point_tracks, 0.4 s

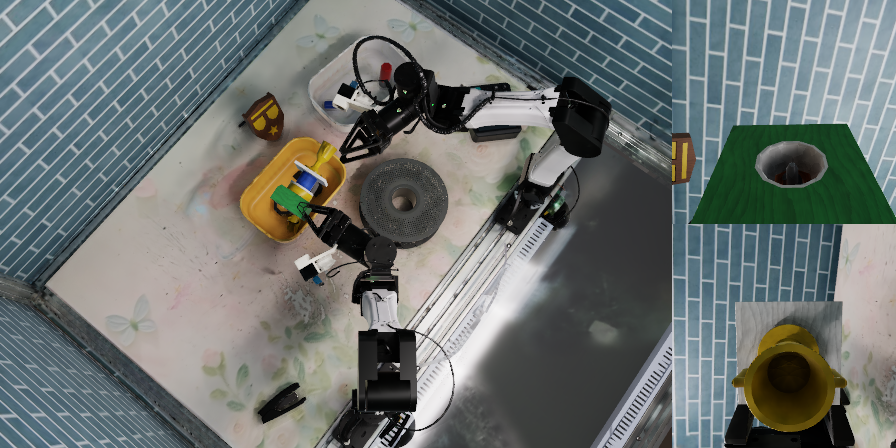R 21 -140 1243, -80 60 -3, 2 8 100, 93. L -60 -27 1241, -83 -54 8, -5 -8 -100, 72. Camera 1417, 0 -27 -96
0: (394.9, 117.1, 1.247)
1: (346.3, 147.5, 1.187)
2: (346.7, 158.5, 1.299)
10: (356.6, 243.7, 1.231)
11: (303.3, 207.9, 1.195)
12: (307.7, 212.7, 1.287)

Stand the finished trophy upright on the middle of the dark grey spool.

0: (385.7, 126.2, 1.247)
1: (335.3, 156.3, 1.190)
2: (338.0, 166.7, 1.303)
10: (356.5, 243.8, 1.231)
11: (304.3, 209.1, 1.216)
12: (306.8, 211.8, 1.266)
